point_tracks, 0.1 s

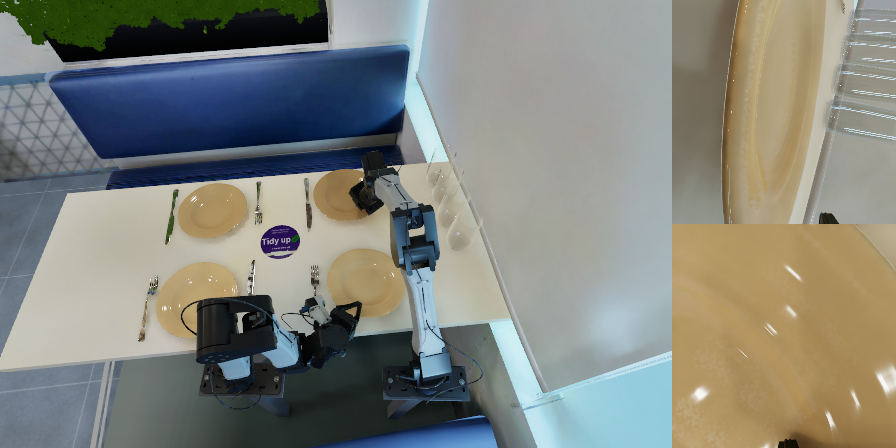R 75 -64 1183, -27 24 93, 59 81 -4, 0. L 54 230 952, 56 -42 71, 18 -78 -60, 35. Camera 972, -2 -55 -83
0: (371.4, 193.3, 1.071)
1: (356.7, 202.4, 1.183)
2: (360.3, 207.2, 1.183)
10: (330.6, 338.6, 0.866)
11: (358.5, 303.0, 0.936)
12: (354.2, 316.0, 0.968)

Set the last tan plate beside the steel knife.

0: (373.4, 200.1, 1.081)
1: (359.7, 210.7, 1.193)
2: (363.3, 215.4, 1.191)
10: (322.3, 345.3, 0.864)
11: (350.2, 309.8, 0.938)
12: (344.9, 322.9, 0.970)
